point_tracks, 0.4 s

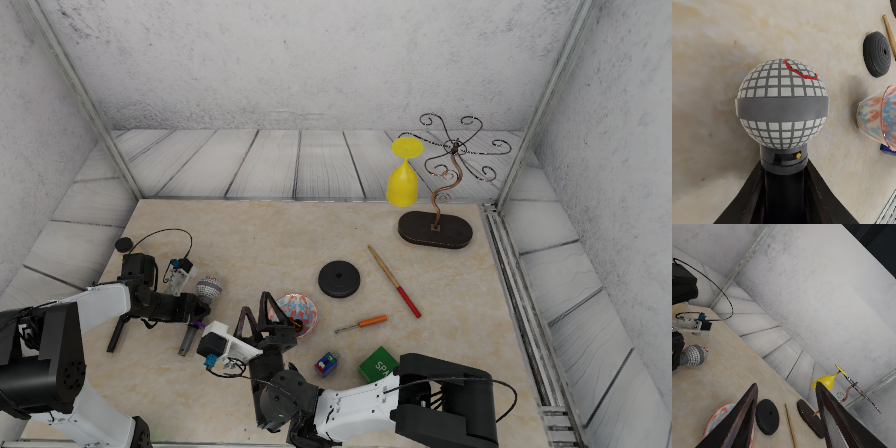R -142 148 687, -26 -82 51, 70 -52 -48, 60. L -334 214 946, 49 28 82, 87 -10 -48, 31. Camera 895, -1 -66 -75
0: (268.0, 375.2, 0.626)
1: (243.8, 315.8, 0.706)
2: (270.5, 297.1, 0.668)
10: (157.9, 305.6, 0.847)
11: (207.9, 311.0, 0.933)
12: (193.3, 310.8, 0.958)

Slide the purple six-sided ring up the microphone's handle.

0: (267.9, 375.2, 0.626)
1: (243.7, 315.9, 0.707)
2: (270.6, 297.0, 0.668)
10: (159.5, 312.6, 0.859)
11: (205.7, 319.1, 0.949)
12: (195.1, 319.1, 0.966)
